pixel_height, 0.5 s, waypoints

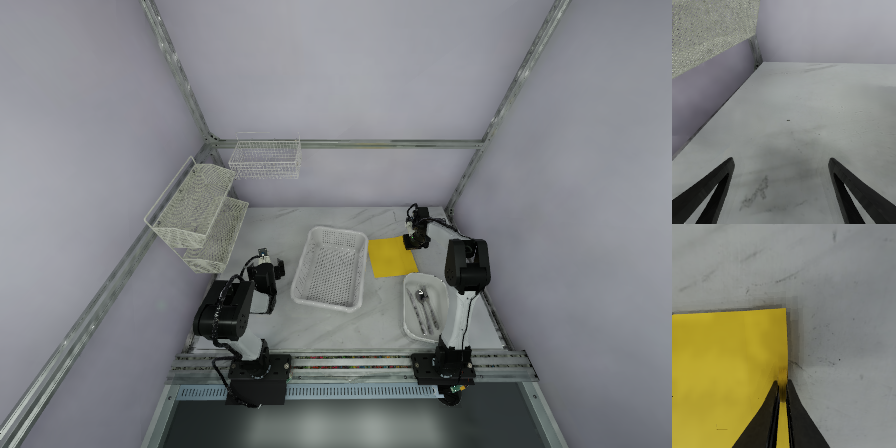R 348 869 604, -2 96 28, 99 0 10, 8. L -291 831 491, -31 40 86, 95 11 29, 94. Camera 900, 0 76 65, 100 -1 0

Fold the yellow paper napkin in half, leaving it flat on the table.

R424247029496499500492 L266263070
